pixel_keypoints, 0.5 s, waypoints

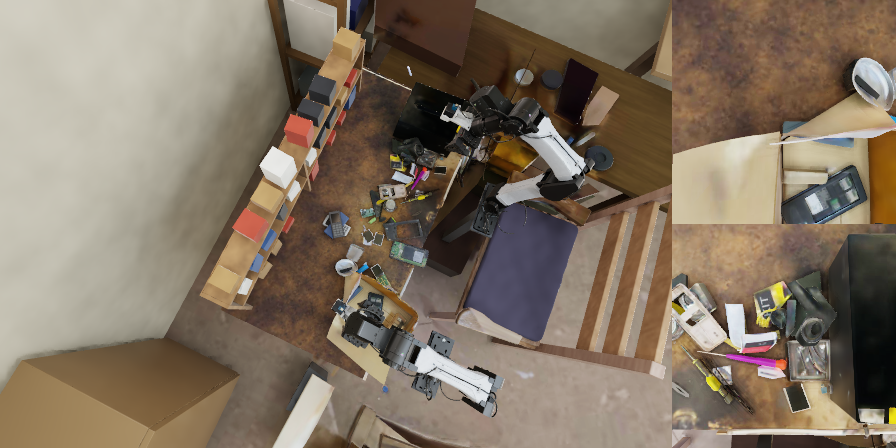R 374 -280 1109, -42 0 91, 43 -88 20, 95. L 50 271 1023, -38 -7 92, 58 -79 19, 74. Camera 1325, 0 -24 -97

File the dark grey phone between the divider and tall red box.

L520569612520537596497556607
